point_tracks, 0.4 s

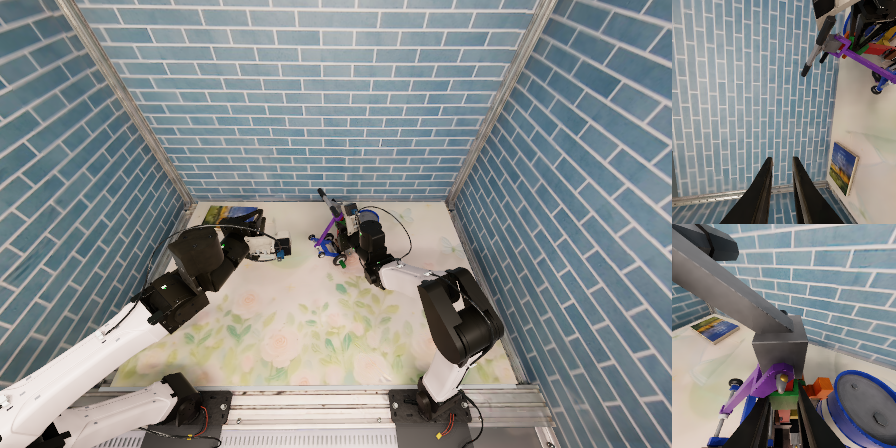R 19 -3 820, -45 -51 74, 89 -35 29, 26. L -179 -17 592, 29 -64 71, 3 75 66, 21. Camera 801, 1 -64 -77
0: (361.0, 244.0, 0.732)
1: (335.7, 225.6, 0.813)
2: (348.0, 220.7, 0.827)
10: (229.5, 253.6, 0.507)
11: (261.8, 223.4, 0.605)
12: (257.8, 210.0, 0.579)

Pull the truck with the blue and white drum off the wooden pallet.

0: (364.5, 243.0, 0.737)
1: (342.4, 223.6, 0.823)
2: (347.7, 221.4, 0.829)
10: (229.8, 253.6, 0.507)
11: (262.0, 223.4, 0.606)
12: (258.1, 210.2, 0.580)
